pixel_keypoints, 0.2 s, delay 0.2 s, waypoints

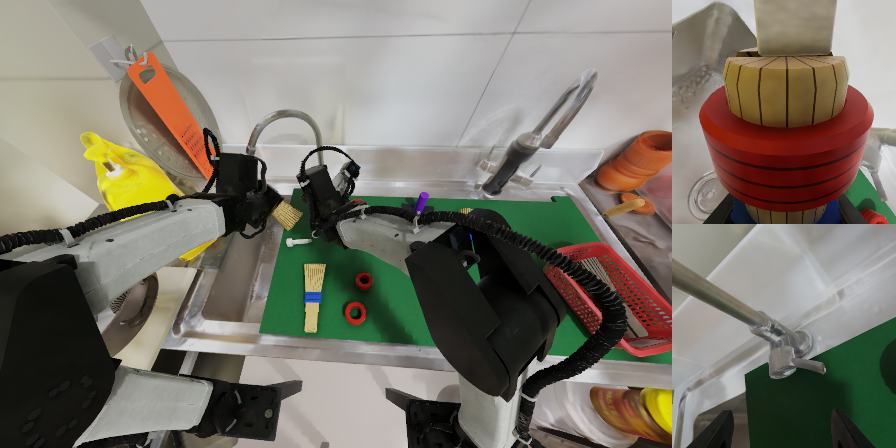R -30 -90 611, -8 -42 91, 78 54 32, 59. L -180 -58 595, 3 -15 99, 63 -77 -14, 47. Camera 556, -3 -56 -83

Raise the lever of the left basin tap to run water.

R489473544481437537503466534 L414459519433449518429458508
